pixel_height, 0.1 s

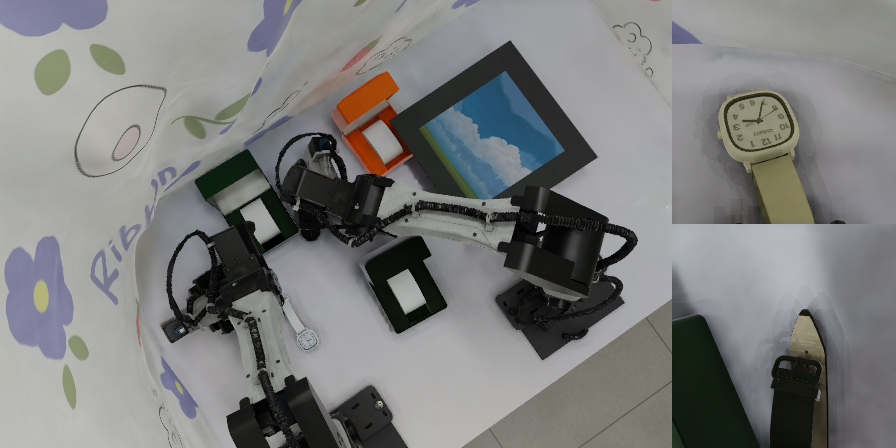R -52 945 133, -40 91 11, 91 38 14, 25. L -243 947 -39, -69 70 -20, -46 -21 86, 34. Camera 977, 0 99 11, 100 0 0

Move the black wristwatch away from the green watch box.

R309208032500500500492 L198307030500500500492
